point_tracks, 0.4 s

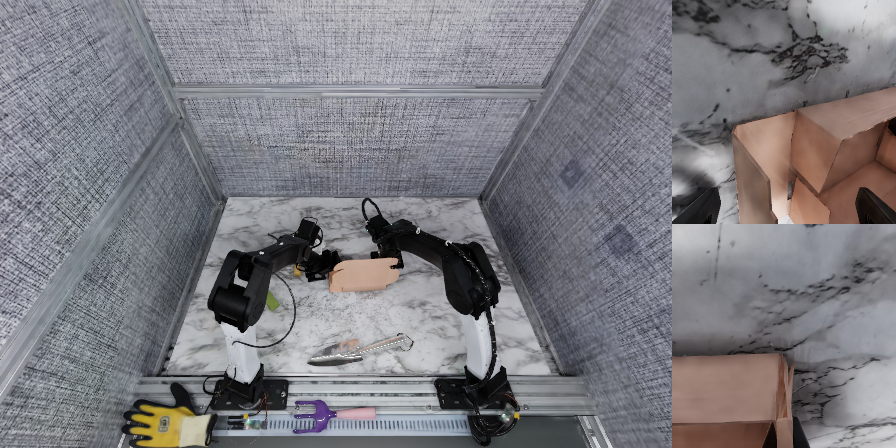R 165 165 977, 0 57 82, 100 -5 4, 5. L -11 165 957, 57 44 70, 81 -45 -38, 79. Camera 881, 0 -64 -77
0: (388.6, 254.6, 0.879)
1: (379.6, 271.4, 0.976)
2: (386.8, 271.0, 0.977)
10: (310.5, 260.0, 0.873)
11: (344.6, 266.4, 0.938)
12: (321.3, 277.6, 0.976)

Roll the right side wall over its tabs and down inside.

0: (388.6, 254.6, 0.879)
1: (380.0, 271.3, 0.976)
2: (386.4, 271.0, 0.977)
10: (310.6, 258.6, 0.875)
11: (345.2, 264.6, 0.937)
12: (322.3, 275.5, 0.978)
